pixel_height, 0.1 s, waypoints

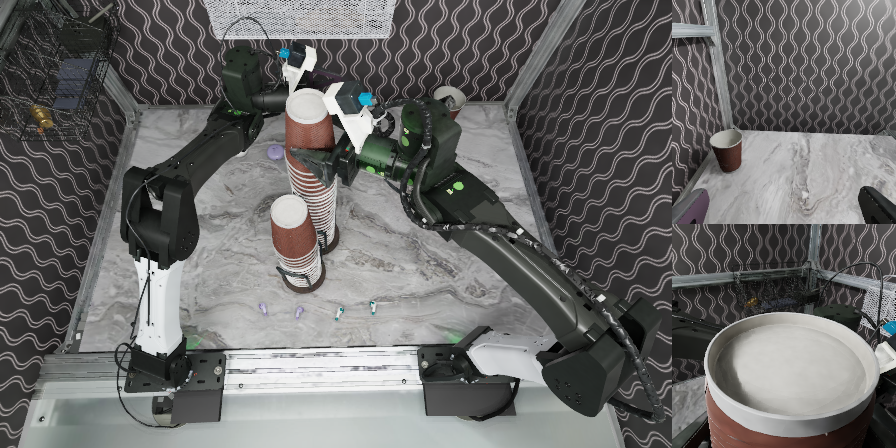R -37 435 362, -89 9 44, 44 0 90, 83. L 4 533 539, 100 2 8, 8 -3 -100, 90. Camera 830, 0 90 43, 100 0 0

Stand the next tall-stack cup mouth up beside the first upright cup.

R311135391498500500491 L337095296501500500501
